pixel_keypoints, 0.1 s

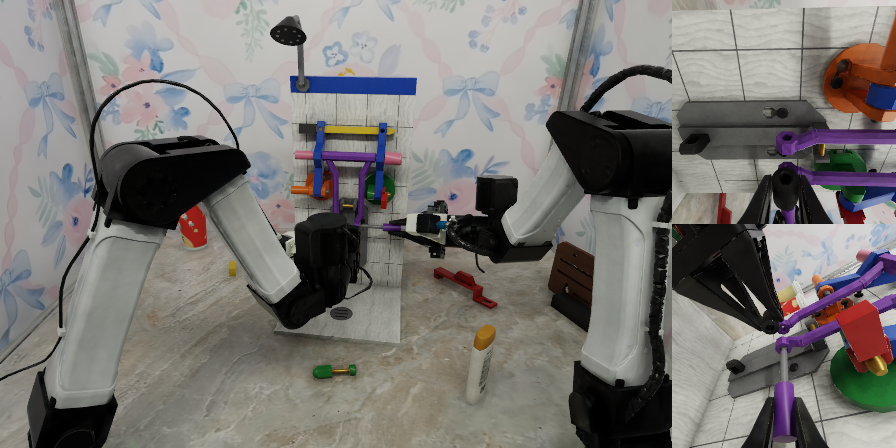R 114 8 788, -93 -5 36, 9 -99 9, 14. L 18 17 773, 16 -40 90, 1 -91 -41, 18. Camera 484, 1 -92 -40

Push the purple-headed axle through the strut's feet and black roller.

R626512500559514501561499499 L498559506509504509508521502
